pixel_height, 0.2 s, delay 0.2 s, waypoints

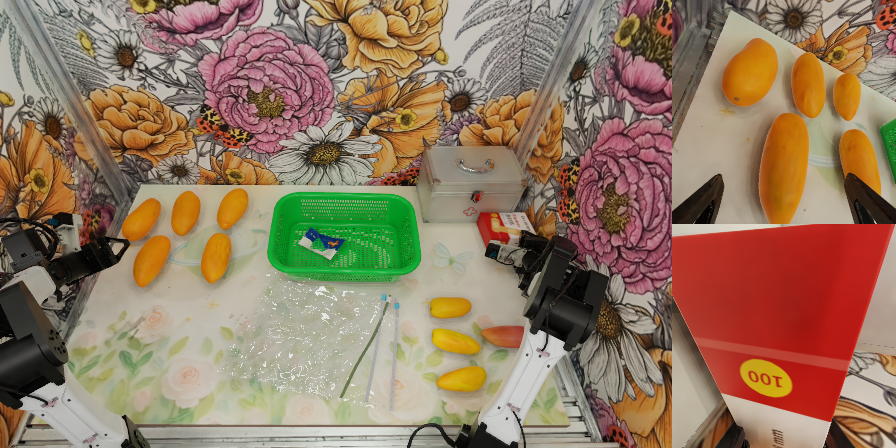R 517 846 672, 11 36 93, 6 -93 36, 47. L -526 756 566, 26 53 81, 87 -49 4, 89. Camera 878, 1 76 65, 100 -1 0

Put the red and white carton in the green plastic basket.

R525237048506498498491 L111250122500501501499
